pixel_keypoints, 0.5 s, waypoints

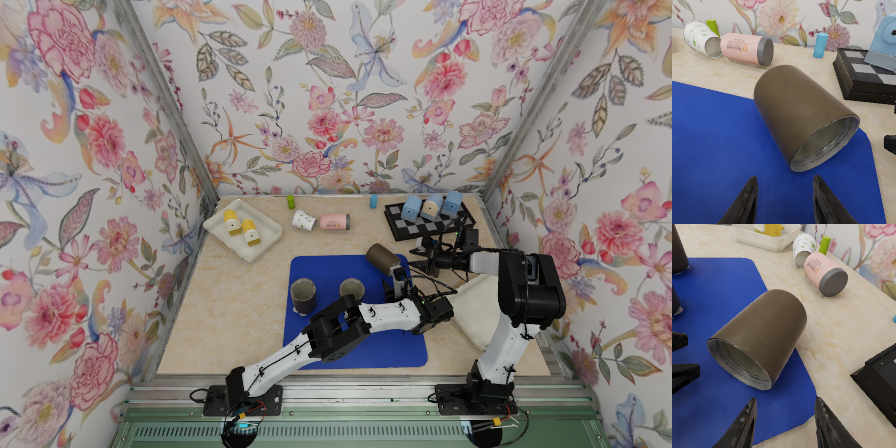R 254 114 968, -84 -1 54, 32 -81 50, 40. L 175 184 934, -28 -51 82, 95 -28 15, 39. Camera 883, -1 -64 -77

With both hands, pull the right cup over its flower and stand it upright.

R609560500570565506574546500 L569625499562580501543589499
